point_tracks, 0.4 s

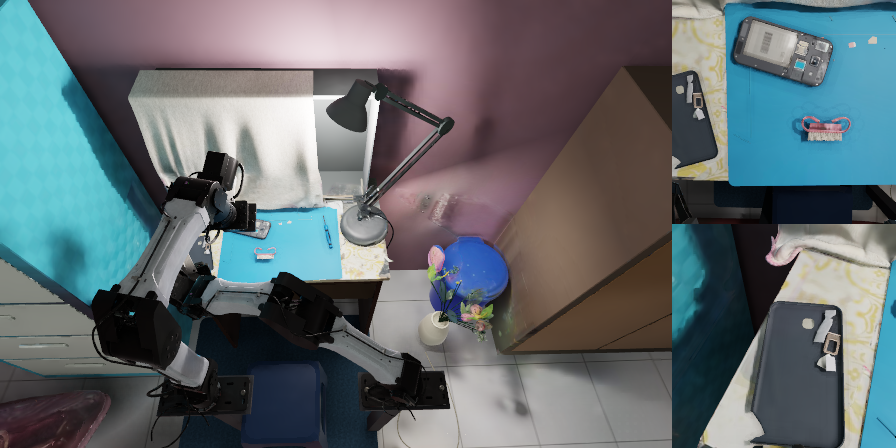R -379 116 1003, -32 -30 90, 92 -32 23, 14. L -246 -2 913, -3 20 98, 100 -2 4, 85. Camera 977, 2 -55 -83
0: (190.9, 288.8, 0.896)
1: (185.3, 270.5, 0.999)
2: (198.4, 266.0, 1.007)
10: (219.7, 211.5, 0.795)
11: (255.1, 222.9, 0.915)
12: (210.9, 223.6, 0.911)

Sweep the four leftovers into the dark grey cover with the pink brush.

0: (191.6, 285.8, 0.864)
1: (183.2, 268.4, 0.966)
2: (196.9, 263.1, 0.975)
10: (219.7, 211.6, 0.795)
11: (255.3, 222.9, 0.915)
12: (210.7, 223.6, 0.911)
